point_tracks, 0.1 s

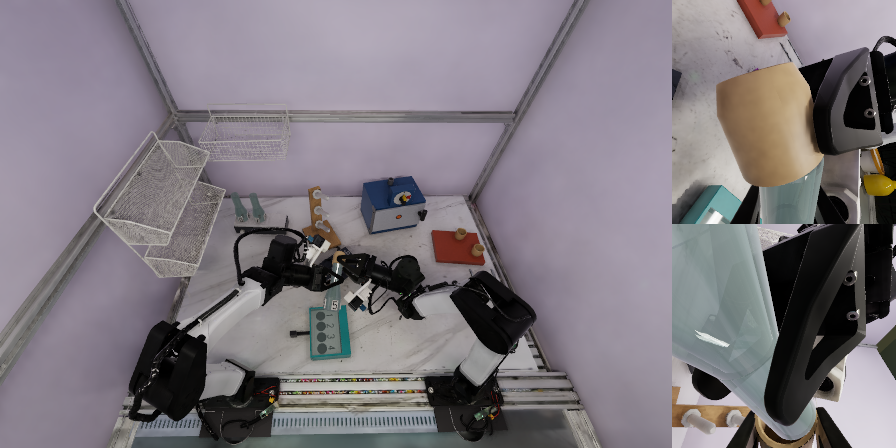R 16 108 790, -94 -32 11, 4 -45 -89, 36. L 2 156 779, 91 17 39, 40 -4 -92, 28. Camera 882, 1 -63 -78
0: (381.7, 276.3, 0.776)
1: (340.9, 264.9, 0.815)
2: (342.1, 258.6, 0.765)
10: (295.9, 274.9, 0.733)
11: (340.4, 280.5, 0.757)
12: (333.5, 278.1, 0.801)

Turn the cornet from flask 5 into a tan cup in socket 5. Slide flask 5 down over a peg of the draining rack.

0: (381.2, 278.6, 0.773)
1: (339.9, 267.9, 0.805)
2: (340.8, 262.9, 0.766)
10: (295.9, 275.2, 0.737)
11: (338.8, 281.0, 0.769)
12: (333.5, 279.9, 0.801)
